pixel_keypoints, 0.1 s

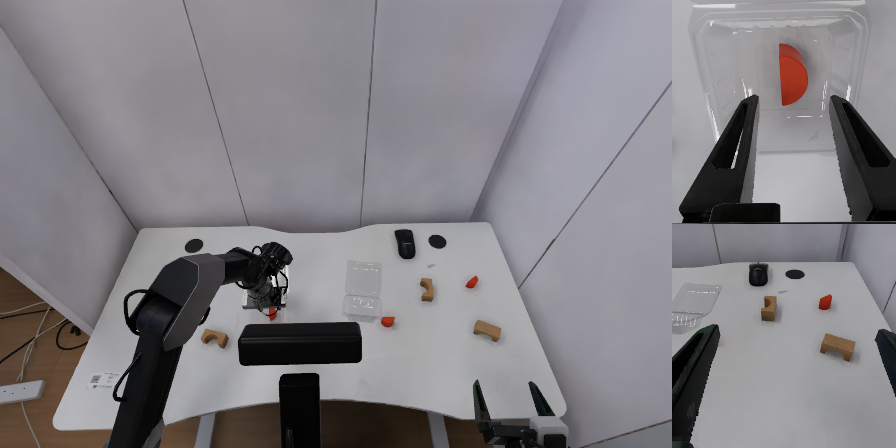R 300 292 605, 2 -70 72, 100 2 0, 92. L -175 221 907, 1 53 85, 100 -4 2, 40. Camera 891, 0 -66 -75

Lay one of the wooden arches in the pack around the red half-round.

L410603489438629487402631488
